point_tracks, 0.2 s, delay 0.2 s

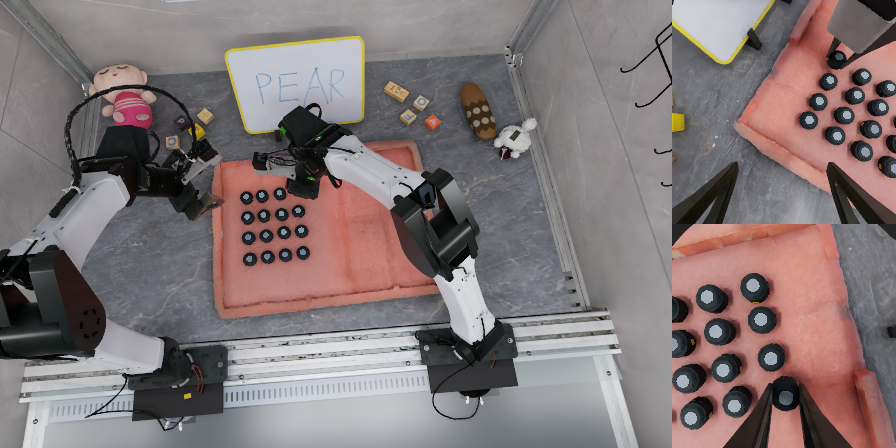R -98 -89 858, -42 23 88, 11 -95 31, 28. L -282 -82 810, 46 -3 89, 58 77 -27, 93. Camera 827, 0 -30 -95
0: (312.5, 167.0, 0.752)
1: (292.3, 195.4, 0.850)
2: (295.3, 176.7, 0.865)
10: (159.6, 183.0, 0.703)
11: (220.4, 205.9, 0.794)
12: (195.4, 167.9, 0.825)

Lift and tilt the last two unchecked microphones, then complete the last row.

0: (314.0, 170.1, 0.760)
1: (295.0, 197.1, 0.859)
2: (297.1, 182.5, 0.871)
10: (160.0, 184.7, 0.704)
11: (221.1, 207.2, 0.795)
12: (196.3, 168.8, 0.825)
